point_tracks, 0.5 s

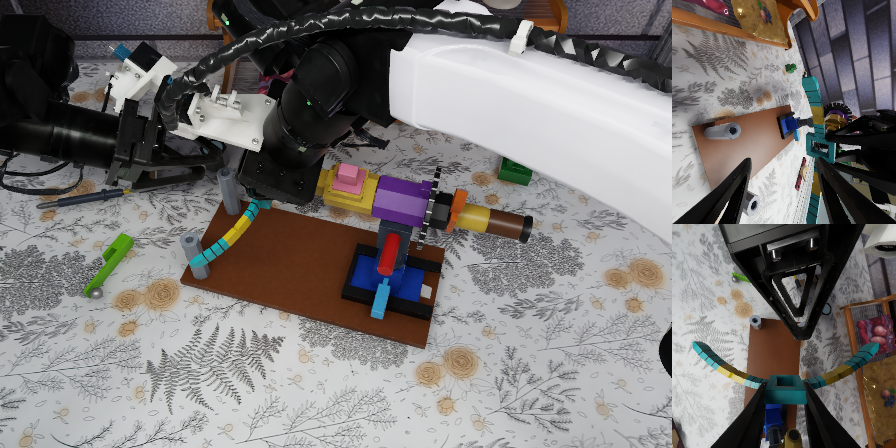R -73 -50 542, -41 27 87, 22 -90 38, 38. L -151 -67 592, 88 17 44, 46 -18 -87, 70. Camera 590, 1 -59 -81
0: (305.7, 122.6, 0.438)
1: (255.4, 199.6, 0.531)
2: (271.0, 150.0, 0.553)
10: (79.6, 136.0, 0.539)
11: (209.2, 150.5, 0.553)
12: (189.5, 173.2, 0.631)

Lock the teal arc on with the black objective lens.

0: (328.3, 121.8, 0.432)
1: (275.6, 179.6, 0.533)
2: (281.0, 162.2, 0.540)
10: (79.6, 135.9, 0.539)
11: (209.3, 150.6, 0.553)
12: (189.4, 173.1, 0.631)
